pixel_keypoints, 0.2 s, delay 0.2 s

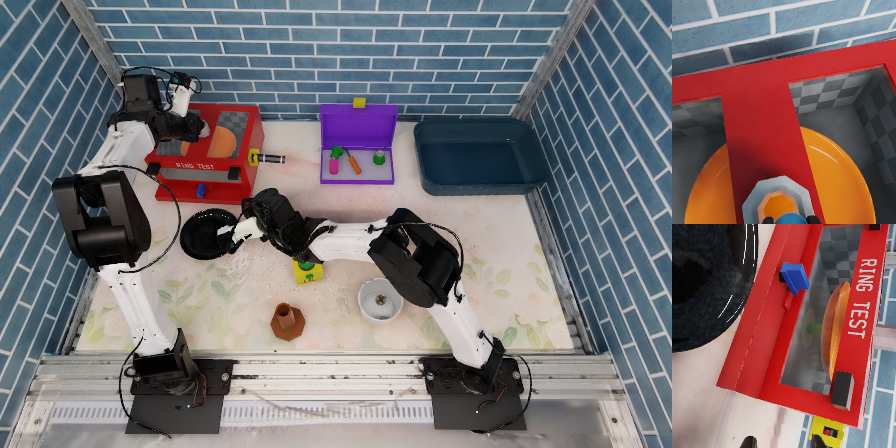R -213 -42 878, -64 -35 68, -25 -75 -61, 23. L -353 -254 926, 21 -28 94, 96 23 -15, 15. Camera 833, 1 -51 -86

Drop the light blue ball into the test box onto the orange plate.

R418525466405512482398494493 L333352504367350504357347502
